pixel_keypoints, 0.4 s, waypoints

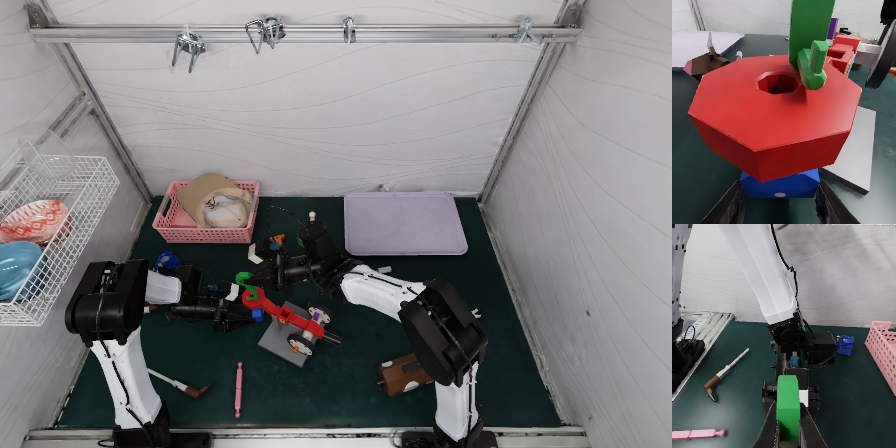R -191 122 794, -97 20 14, -7 -78 62, 12. L -221 228 934, 97 12 23, 7 74 -67, 48. Camera 900, 0 -65 -76

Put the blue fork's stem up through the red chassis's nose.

R466568503415589510417578500 L367623495415633511416622480
